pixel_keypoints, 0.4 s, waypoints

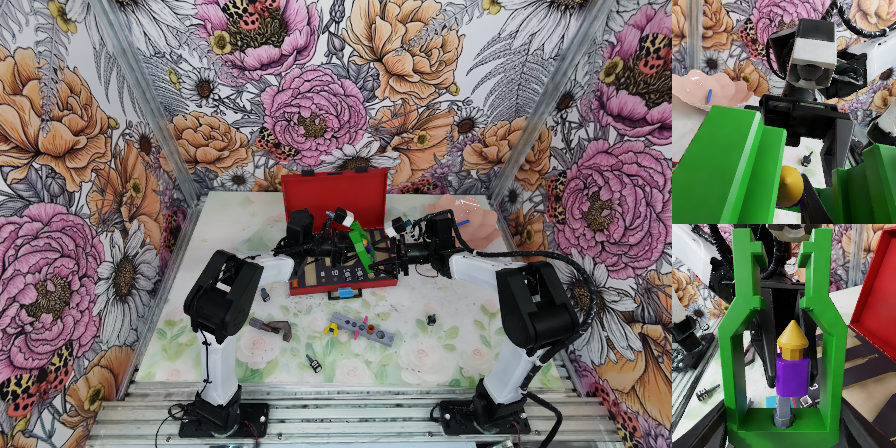R 101 88 858, -98 9 17, 8 -59 80, 76. L 74 66 850, 100 5 8, 4 51 -86, 21. Camera 881, 1 -65 -76

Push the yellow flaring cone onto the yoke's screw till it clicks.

R583543500538558520537539481 L482535482527542504526536484
